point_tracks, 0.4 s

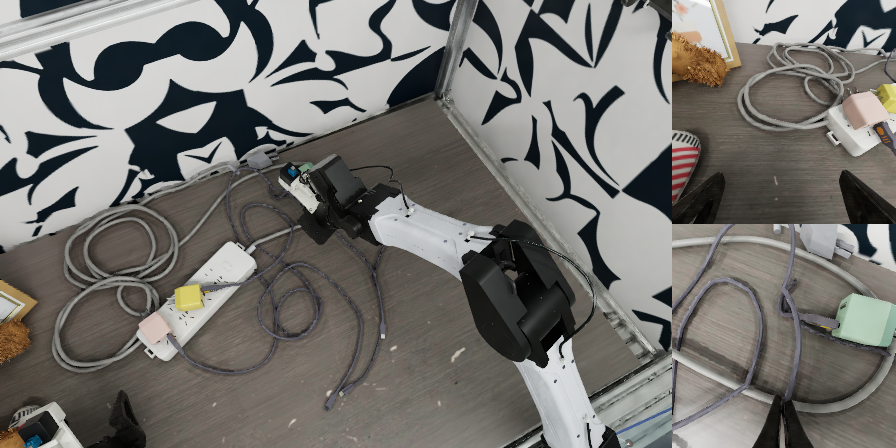R -53 -17 858, -46 3 89, 63 -70 35, 4. L -373 290 658, -32 -55 77, 91 -40 9, 95. Camera 776, -1 -47 -88
0: (336.9, 212.6, 0.751)
1: (305.3, 219.7, 0.854)
2: (313.0, 211.5, 0.862)
10: (81.3, 494.5, 0.565)
11: (128.3, 396.9, 0.663)
12: (55.8, 430.0, 0.653)

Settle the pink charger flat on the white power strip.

0: (330.0, 216.4, 0.742)
1: (296.4, 222.5, 0.842)
2: (302.8, 215.3, 0.849)
10: (81.2, 494.5, 0.565)
11: (128.3, 396.9, 0.663)
12: (55.6, 430.0, 0.653)
